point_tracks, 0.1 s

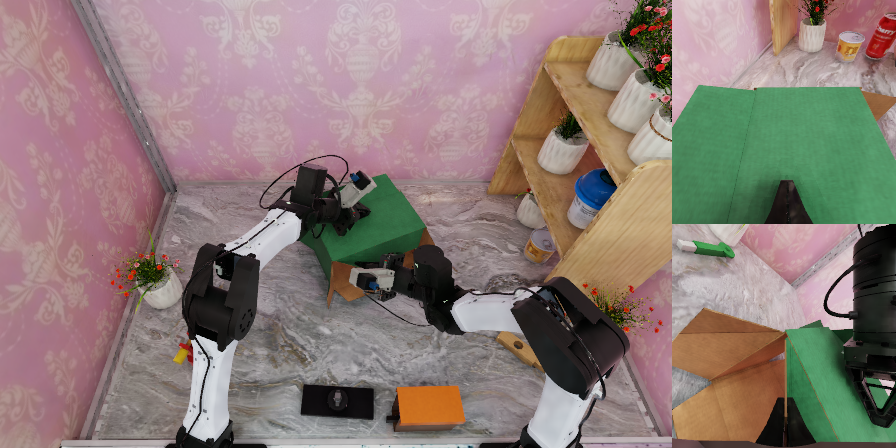R 54 93 900, -81 -24 54, 18 -97 -16, 2. L 71 -29 961, 81 0 59, 41 72 -56, 0. Camera 891, 0 -62 -78
0: (408.0, 282.3, 0.835)
1: (359.0, 269.8, 0.901)
2: (360.9, 260.5, 0.898)
10: (324.5, 211.1, 0.890)
11: (367.3, 215.1, 0.955)
12: (363.6, 209.3, 0.967)

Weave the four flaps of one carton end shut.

0: (409.6, 282.5, 0.842)
1: (360.3, 268.8, 0.905)
2: (362.0, 260.5, 0.901)
10: (323.5, 218.5, 0.903)
11: (364.8, 225.5, 0.971)
12: (361.1, 220.0, 0.983)
